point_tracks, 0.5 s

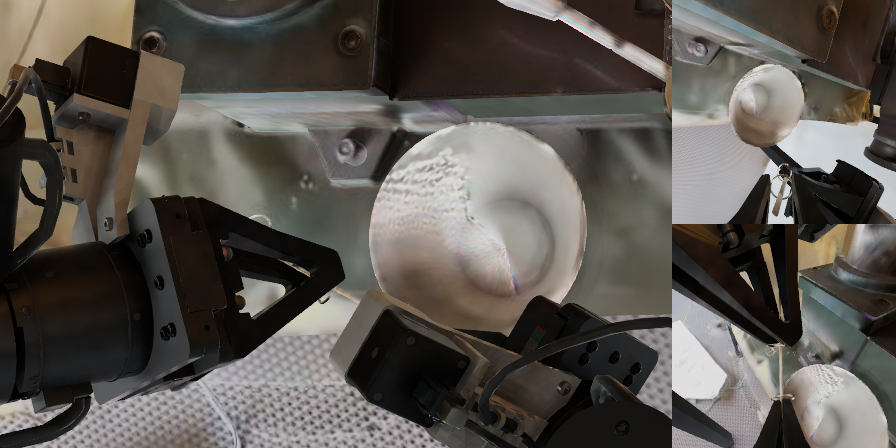R 40 52 634, -60 -42 68, 51 -85 -7, 2. L -15 23 624, 83 -13 54, 49 -29 -82, 17. Camera 722, -39 -15 -91
0: (620.7, 483.4, 0.553)
1: (411.5, 358.8, 0.635)
2: (436.6, 317.7, 0.633)
10: (49.0, 321.3, 0.559)
11: (323.6, 265.0, 0.609)
12: (283.6, 287.2, 0.640)

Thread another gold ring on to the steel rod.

0: (620.4, 483.8, 0.553)
1: (412.8, 357.1, 0.635)
2: (435.8, 319.5, 0.633)
10: (43.2, 321.1, 0.558)
11: (326.8, 258.5, 0.602)
12: (271.3, 289.9, 0.645)
